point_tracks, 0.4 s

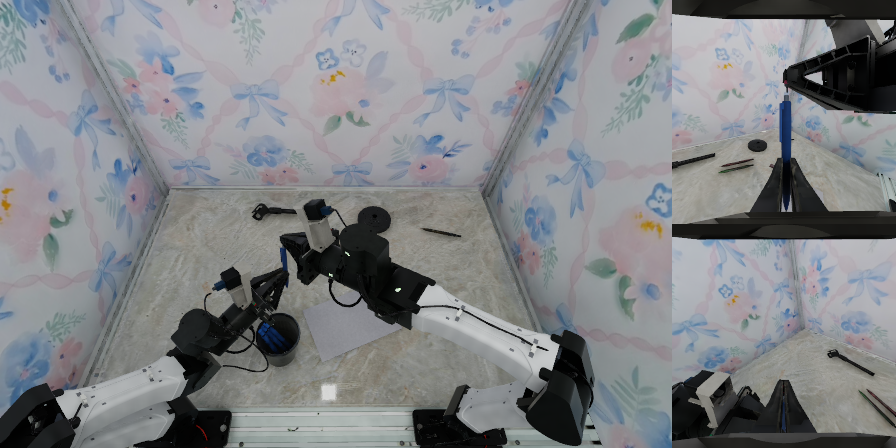R -95 31 656, -83 -33 46, 56 -48 68, 3. L -112 106 710, 68 -68 27, 67 44 -60, 9. Camera 888, 1 -63 -78
0: (338.2, 264.3, 0.602)
1: (282.5, 243.4, 0.648)
2: (290.6, 237.3, 0.664)
10: (238.4, 318.0, 0.677)
11: (286.2, 278.3, 0.701)
12: (278.2, 271.0, 0.718)

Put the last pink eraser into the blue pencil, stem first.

0: (338.2, 265.3, 0.605)
1: (283.6, 244.9, 0.655)
2: (290.7, 239.4, 0.669)
10: (238.4, 318.0, 0.678)
11: (285.0, 277.2, 0.704)
12: (279.5, 272.2, 0.716)
